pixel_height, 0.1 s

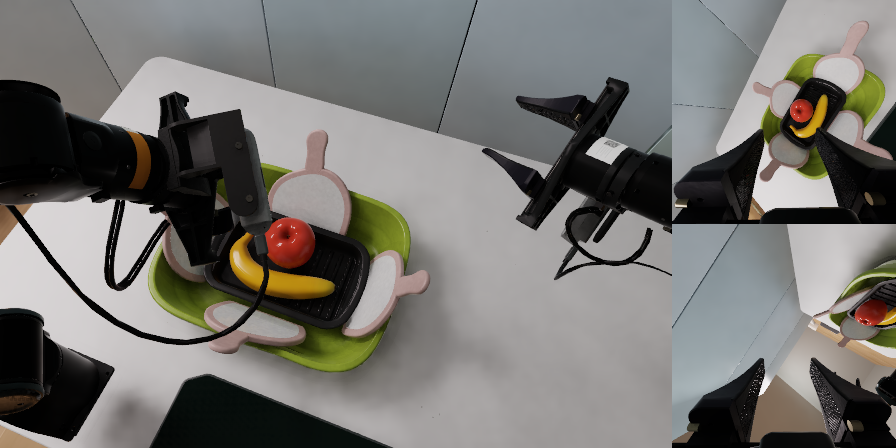R 195 401 333, -64 28 71, -50 55 -67, 58. L -113 421 273, 33 85 42, 22 36 -91, 60. Camera 700, 0 88 47, 100 0 0

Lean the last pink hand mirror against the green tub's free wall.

R512131299500500500501 L233185282499500499499
